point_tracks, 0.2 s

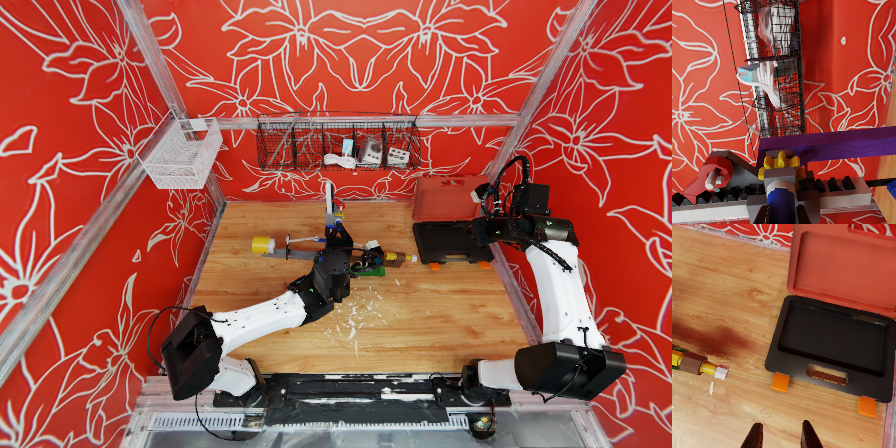R 381 10 764, -19 -2 98, 96 -22 18, 20. L 8 13 742, 3 -75 66, -10 65 75, 15. Camera 881, -1 -65 -76
0: (505.6, 229.5, 0.646)
1: (465.3, 229.2, 0.760)
2: (477.7, 226.0, 0.767)
10: (337.9, 266.4, 0.663)
11: (338.1, 232.9, 0.755)
12: (339.5, 224.6, 0.729)

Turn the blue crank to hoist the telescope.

0: (505.6, 229.5, 0.646)
1: (465.2, 229.2, 0.760)
2: (477.7, 226.0, 0.767)
10: (338.3, 266.7, 0.662)
11: (338.2, 234.7, 0.760)
12: (340.3, 223.1, 0.722)
